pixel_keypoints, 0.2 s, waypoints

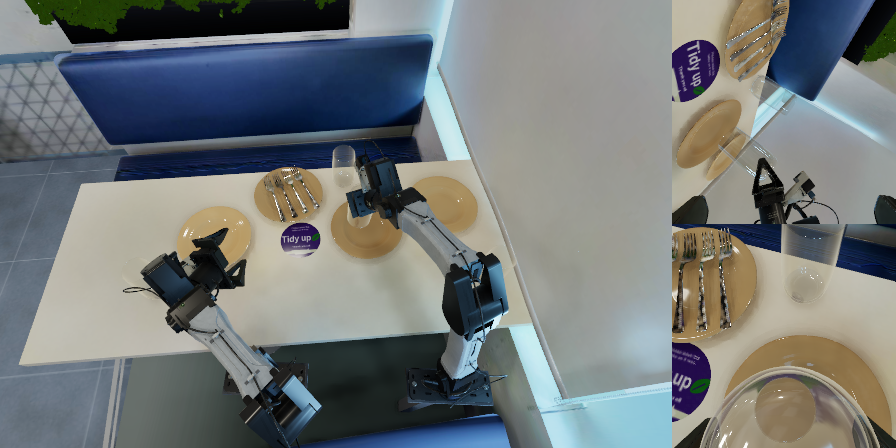R 74 -74 994, -27 -14 95, 92 -33 21, 75. L -243 55 848, 32 -56 76, -33 -82 -47, 92. Camera 1003, 0 -51 -86

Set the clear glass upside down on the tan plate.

R546472526523473530540464520 L367587500385504498409564502
